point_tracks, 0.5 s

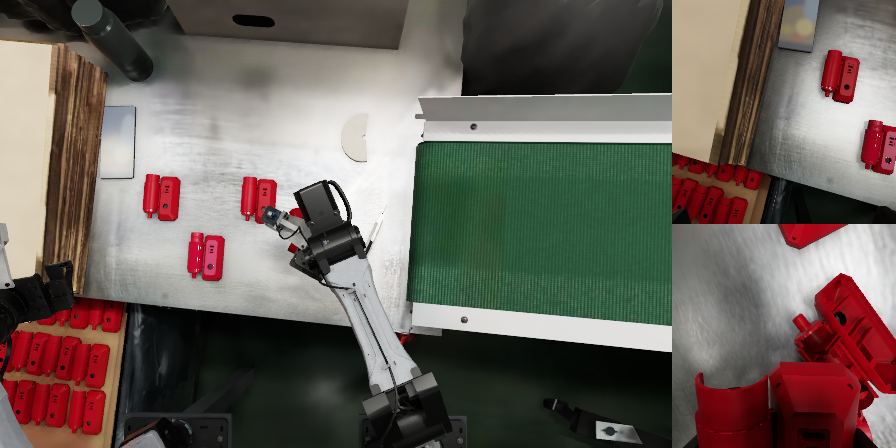R -39 40 992, -21 5 98, 48 -87 15, 70. L -450 74 792, -8 -38 92, 99 -17 2, 94. Camera 1083, -1 -12 -99
0: (327.7, 244.6, 0.875)
1: (303.5, 266.3, 0.986)
2: (326.6, 224.6, 0.999)
10: (-5.6, 316.8, 0.682)
11: (73.4, 266.9, 0.793)
12: (-2.2, 279.9, 0.791)

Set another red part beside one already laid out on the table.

0: (293.8, 247.8, 0.879)
1: (273.5, 257.7, 0.993)
2: (308.3, 234.5, 1.002)
10: (-5.5, 317.0, 0.682)
11: (73.4, 266.9, 0.793)
12: (-2.4, 280.0, 0.791)
